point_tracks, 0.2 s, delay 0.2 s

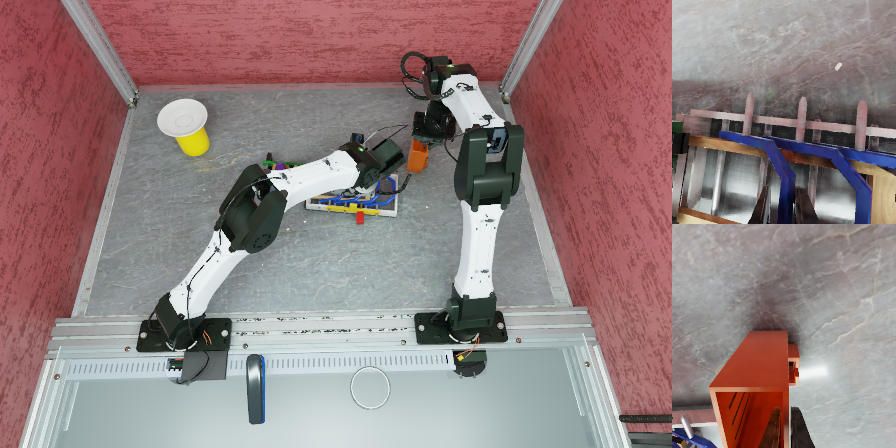R 238 -205 1042, 1 38 93, 98 16 -7, 8. L 25 -107 1031, -19 -7 98, 98 8 19, 15. Camera 917, 0 -46 -89
0: (437.6, 116.7, 0.931)
1: (421.8, 144.6, 1.043)
2: (432.5, 146.3, 1.041)
10: (356.8, 181.0, 0.914)
11: (352.4, 183.3, 1.035)
12: (339.1, 181.9, 1.028)

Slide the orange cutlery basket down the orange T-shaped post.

0: (438.4, 114.1, 0.924)
1: (423.9, 142.8, 1.036)
2: (431.7, 143.9, 1.035)
10: (348.9, 175.4, 0.899)
11: (352.4, 178.9, 1.020)
12: (339.0, 177.4, 1.018)
